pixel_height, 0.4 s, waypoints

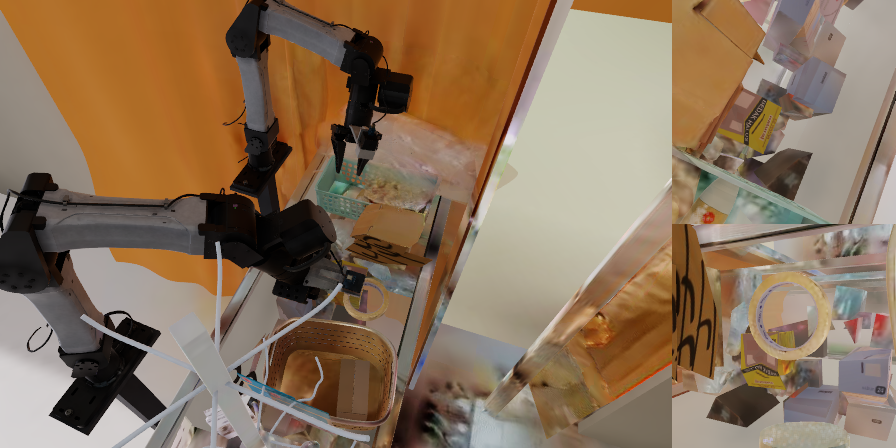R -19 643 405, 46 85 25, -31 41 -86, 32. L 31 652 706, -17 83 -53, -96 -25 -9, 45. Camera 820, 0 77 64, 100 0 0

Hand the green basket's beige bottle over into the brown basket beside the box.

R324309166469492515488 L349167142514533482499
